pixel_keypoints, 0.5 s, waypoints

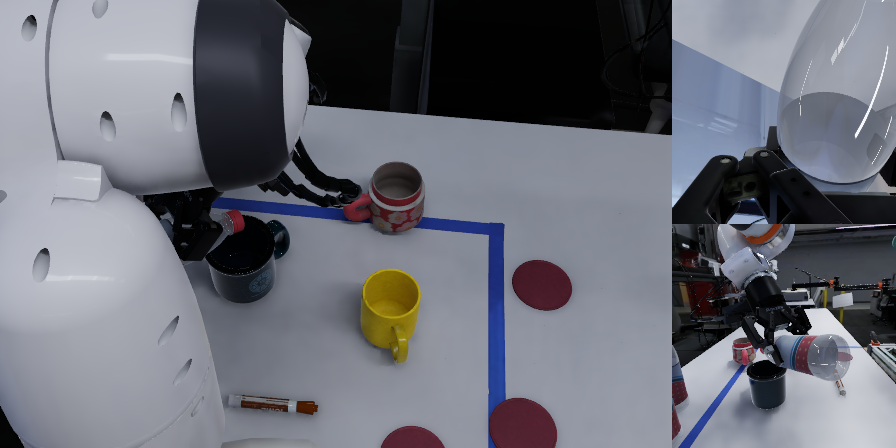R -233 36 936, -51 77 37, 57 63 -53, 66. Camera 938, 0 -60 -80

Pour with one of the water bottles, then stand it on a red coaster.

R404409473373504489387539508
